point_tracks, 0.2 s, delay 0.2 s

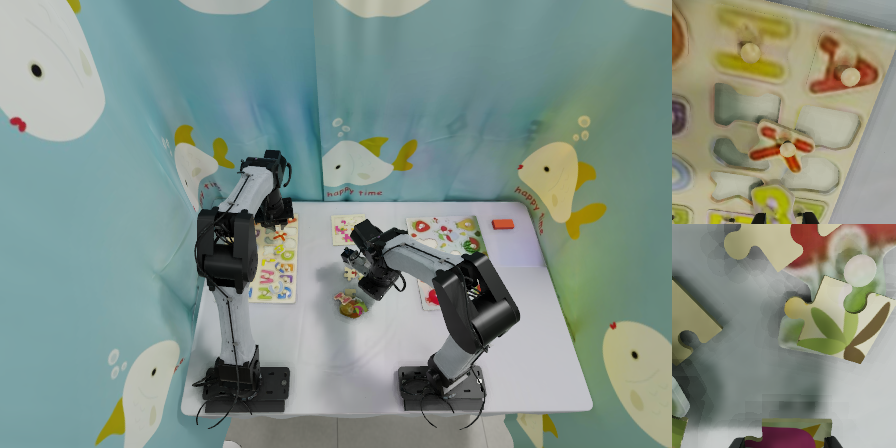R 110 177 946, 1 54 84, 65 -64 40, 37. L -165 8 1004, 1 53 85, 99 -15 9, 19. Camera 930, 0 -52 -85
0: (381.5, 270.9, 0.845)
1: (370.5, 297.7, 0.934)
2: (383.3, 282.6, 0.957)
10: (271.4, 202.3, 0.902)
11: (285.0, 225.9, 1.006)
12: (271.3, 227.9, 1.002)

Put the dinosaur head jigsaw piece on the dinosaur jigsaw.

0: (381.7, 262.7, 0.823)
1: (372.1, 288.4, 0.917)
2: (381.9, 276.9, 0.934)
10: (271.9, 203.0, 0.905)
11: (284.9, 226.9, 1.008)
12: (271.7, 228.8, 1.005)
